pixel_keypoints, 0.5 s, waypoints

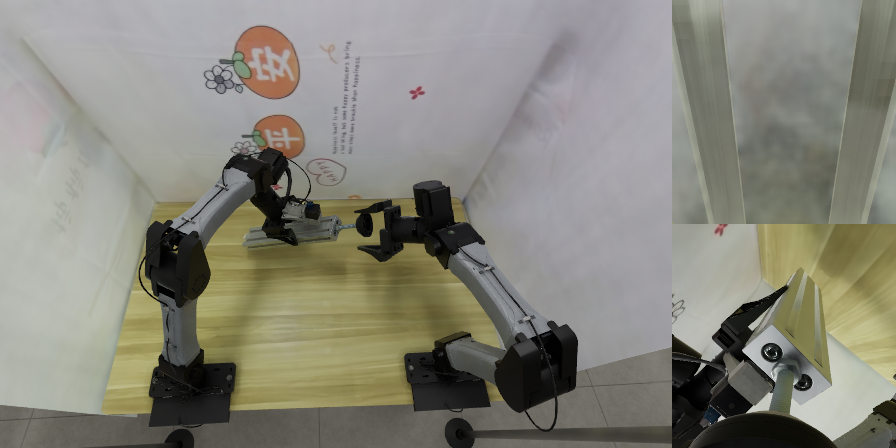R 58 14 820, -84 1 54, 10 98 15, 83. L -101 23 923, 47 59 65, -24 80 -55, 60. Camera 949, 1 -51 -86

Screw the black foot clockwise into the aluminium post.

R575511501518484471533534530 L434470502456522519461503493
